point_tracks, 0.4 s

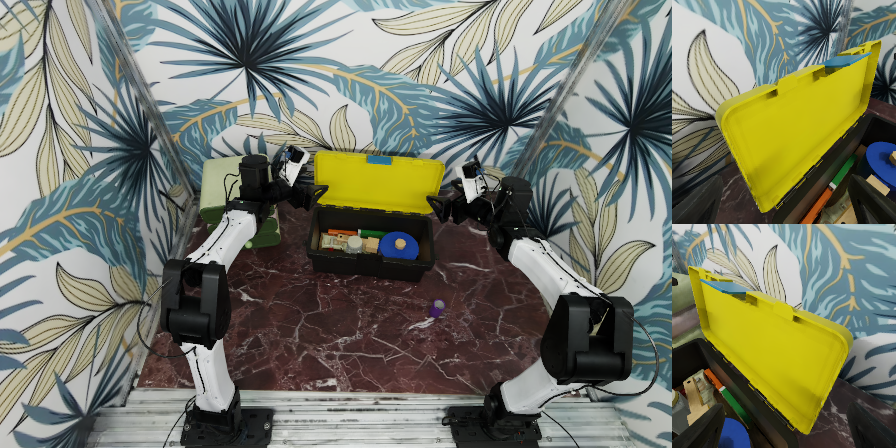R 282 -84 864, -57 -46 68, 81 -47 36, 88. L -62 -118 889, 73 -33 59, 65 61 -46, 88. Camera 904, 1 -61 -79
0: (484.2, 211.8, 0.783)
1: (429.3, 201.1, 0.845)
2: (457.8, 183.1, 0.884)
10: (275.1, 192.0, 0.817)
11: (325.6, 191.2, 0.863)
12: (300.8, 169.2, 0.914)

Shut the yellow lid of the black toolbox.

0: (481.4, 205.7, 0.795)
1: (427.5, 195.6, 0.857)
2: (455.8, 178.1, 0.897)
10: (278.0, 185.9, 0.828)
11: (327.8, 185.4, 0.874)
12: (303.0, 163.9, 0.924)
